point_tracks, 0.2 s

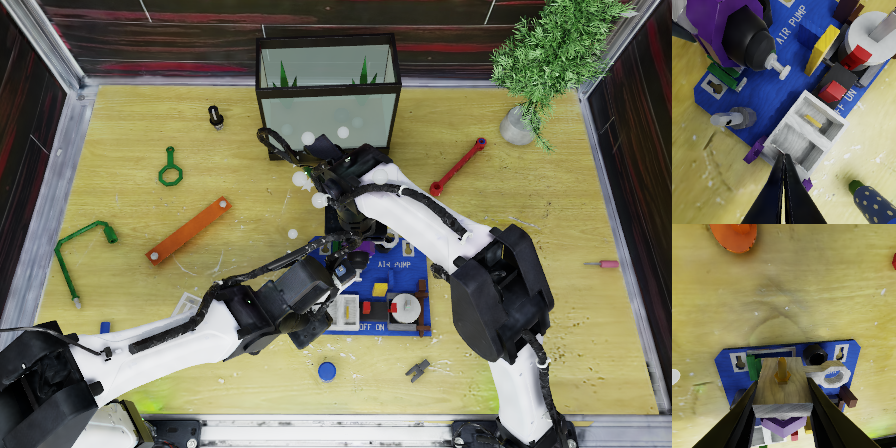R 39 16 859, 8 31 95, 100 -1 -8, 48. L -33 146 822, 35 10 93, 59 75 -30, 0. Camera 857, 1 -42 -91
0: (355.0, 210.1, 0.745)
1: (339.1, 232.9, 0.862)
2: (376.5, 232.6, 0.856)
10: (286.1, 313.5, 0.711)
11: (320.3, 312.9, 0.819)
12: (313.6, 303.7, 0.825)

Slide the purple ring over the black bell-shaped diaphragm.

0: (354.7, 210.7, 0.748)
1: (343.0, 233.0, 0.864)
2: (373.6, 232.5, 0.859)
10: (280.9, 319.6, 0.724)
11: (311.3, 323.2, 0.833)
12: (304.8, 314.0, 0.840)
